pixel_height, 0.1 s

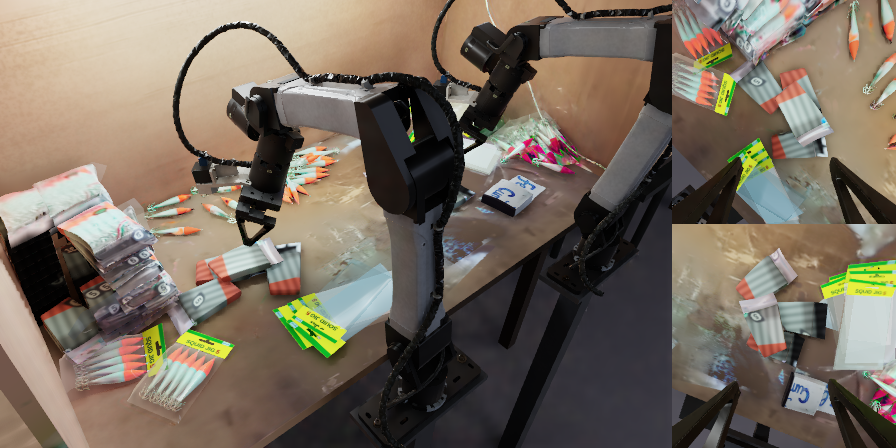R 267 553 919, -30 94 15, 46 1 89, 89. L -144 558 664, -33 95 -2, 3 3 100, 88. Camera 705, 0 65 76, 100 1 0

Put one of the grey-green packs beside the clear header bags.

R443161105502477501499 L239235104503451503498
